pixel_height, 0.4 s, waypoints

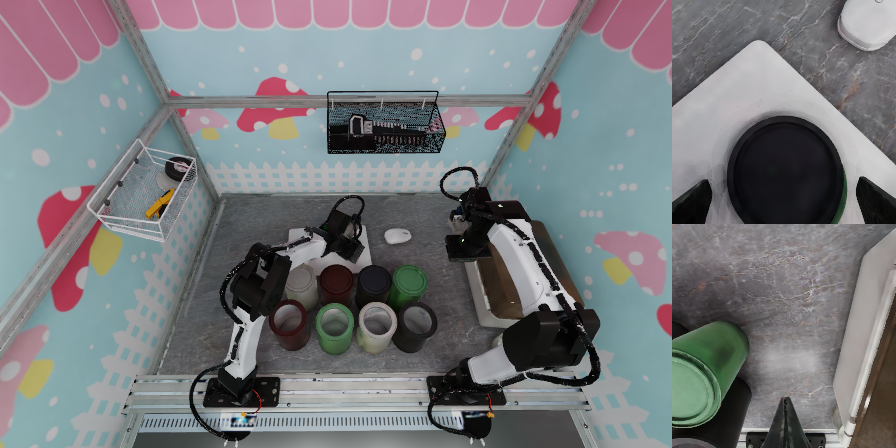R 339 675 414, 0 99 16, 100 -1 4, 0. L 44 832 567, 38 80 46, 78 -1 -63, 99. Camera 878, 0 78 63, 100 0 0

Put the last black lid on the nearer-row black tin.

R456259203500500500500 L351244043501499500501
